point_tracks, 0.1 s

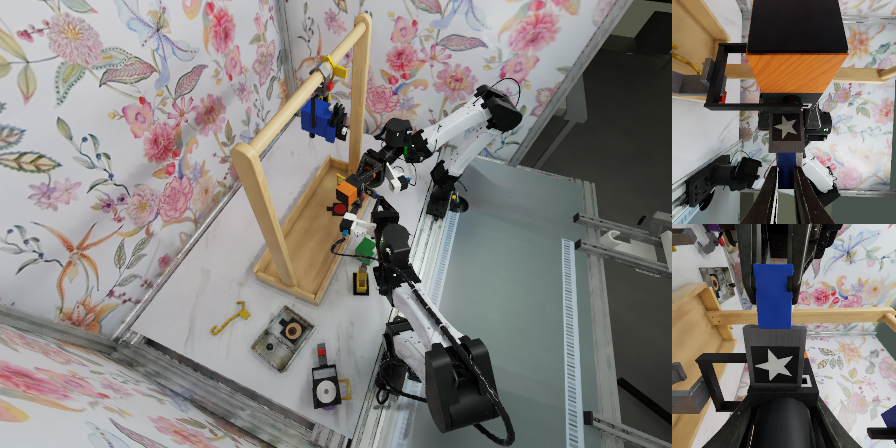R 65 -120 834, -66 64 -40, -4 -56 -83, 46. L 121 -60 795, -4 -82 57, -5 -57 -82, 15. Camera 883, -1 -56 -83
0: (383.3, 159.6, 0.882)
1: (358.4, 190.0, 0.861)
2: (358.9, 174.4, 0.806)
10: (386.5, 239.2, 0.726)
11: (380.7, 198.0, 0.780)
12: (379.7, 206.1, 0.809)

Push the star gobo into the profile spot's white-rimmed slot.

0: (383.2, 159.4, 0.881)
1: (358.3, 188.2, 0.855)
2: (358.7, 175.9, 0.812)
10: (385.0, 237.8, 0.726)
11: (378.5, 198.5, 0.786)
12: (377.9, 203.1, 0.803)
